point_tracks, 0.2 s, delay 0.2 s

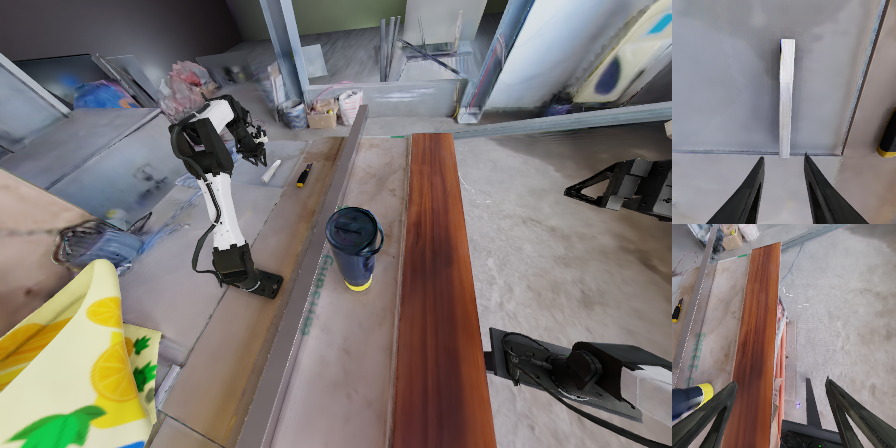R 434 -43 303, 8 -12 99, 97 23 -5, 91. L -329 -263 821, 16 47 87, 96 13 -25, 38. Camera 551, -13 -56 -82
0: (768.8, 194.4, 0.184)
1: (569.4, 189.9, 0.306)
2: (641.0, 205.1, 0.301)
10: (244.6, 140.1, 0.717)
11: (266.3, 164.1, 0.814)
12: (255.0, 163.4, 0.828)

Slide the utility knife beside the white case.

0: (768.6, 194.5, 0.184)
1: (569.0, 190.0, 0.306)
2: (641.2, 205.3, 0.301)
10: (253.0, 138.3, 0.702)
11: (276.8, 163.4, 0.794)
12: (259.7, 162.6, 0.815)
